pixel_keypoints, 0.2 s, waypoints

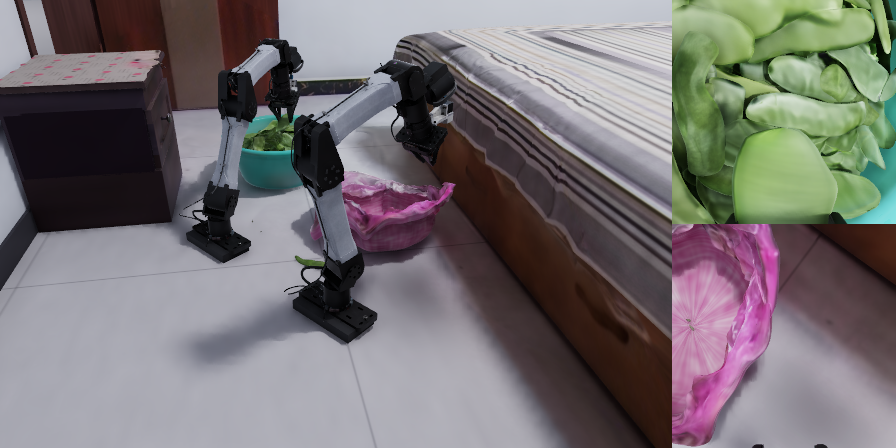R 218 -153 1208, 32 58 75, 73 35 -58, 23. L -171 -354 1712, 3 72 69, 97 15 -20, 38. Camera 797, 0 -87 -50

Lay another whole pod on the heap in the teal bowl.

R581349500583399502600409498 L447297521459344521445342521
